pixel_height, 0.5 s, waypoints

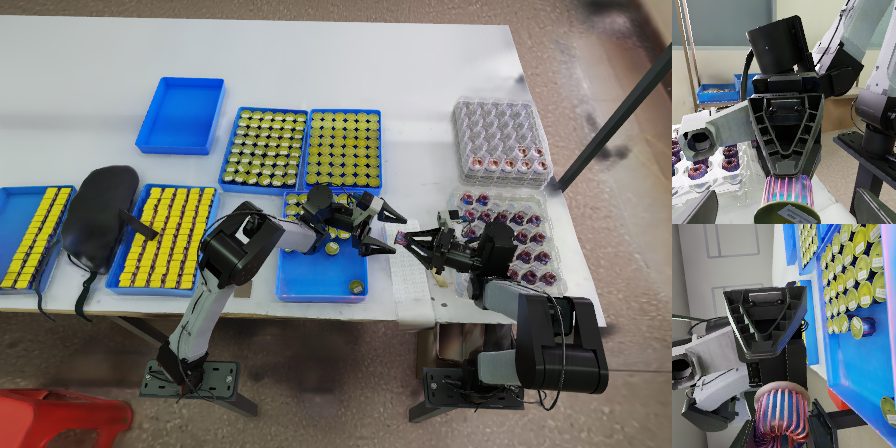R 164 778 413, -91 12 41, 8 99 -10, 29. L 137 773 425, 92 -8 -39, -39 -1 -92, 80. Camera 913, 0 86 51, 100 0 0

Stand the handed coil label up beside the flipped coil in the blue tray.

R409239146505497501489 L398235142498500500501
